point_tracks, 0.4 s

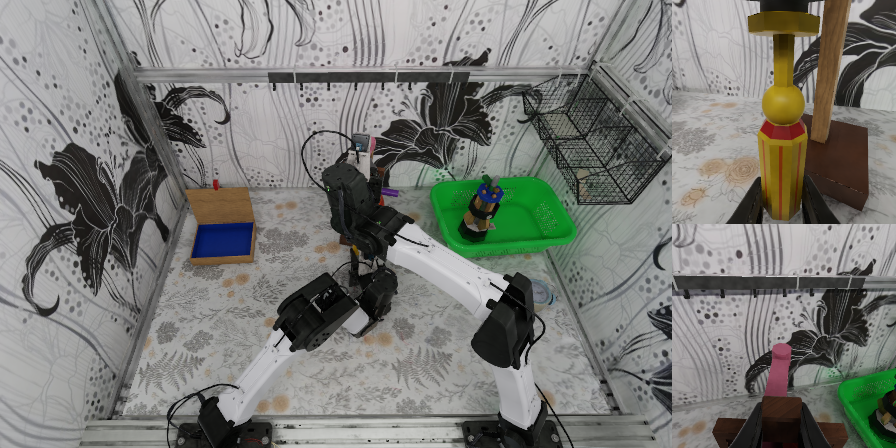R 59 -130 798, 22 -69 69, 97 17 -14, 25. L 61 79 1045, -26 -73 63, 97 -19 18, 24. Camera 919, 0 -63 -78
0: (352.7, 199.3, 0.716)
1: (352.9, 161.8, 0.802)
2: (373.7, 165.1, 0.795)
10: (371.2, 287.6, 0.969)
11: (365.0, 250.3, 1.049)
12: (350.1, 253.5, 1.041)

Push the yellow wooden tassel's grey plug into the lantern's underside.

0: (351.5, 200.2, 0.715)
1: (357.3, 163.6, 0.799)
2: (366.4, 165.0, 0.797)
10: (372.2, 289.4, 0.973)
11: (361.8, 254.0, 1.054)
12: (355.1, 255.4, 1.050)
